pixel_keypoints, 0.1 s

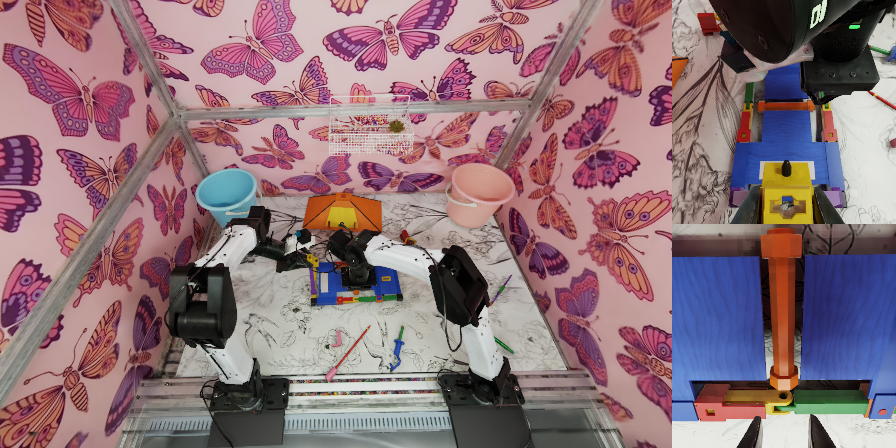R 67 206 884, 1 62 78, 100 -5 2, 25. L -81 109 830, 81 33 48, 5 79 -62, 28. Camera 872, -2 -63 -78

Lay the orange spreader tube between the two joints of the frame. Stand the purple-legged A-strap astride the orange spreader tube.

R529566490519593493529591497 L436537500473562506473547494
